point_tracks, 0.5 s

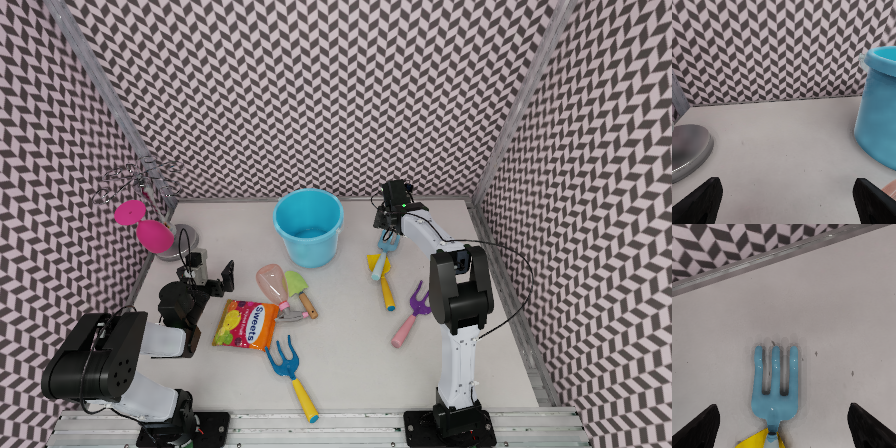R 194 -1 995, 17 6 98, 95 27 -18, 90. L -340 110 887, 11 -67 74, 99 8 -8, 93. Camera 881, -1 -64 -77
0: (398.4, 220.8, 0.877)
1: (380.6, 219.0, 1.005)
2: (414.8, 228.3, 0.985)
10: (196.1, 299.0, 0.798)
11: (234.4, 264.9, 0.882)
12: (195.6, 261.3, 0.891)

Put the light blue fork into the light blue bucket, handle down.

0: (393.5, 216.5, 0.897)
1: (376.8, 222.9, 1.023)
2: (409.9, 232.2, 0.998)
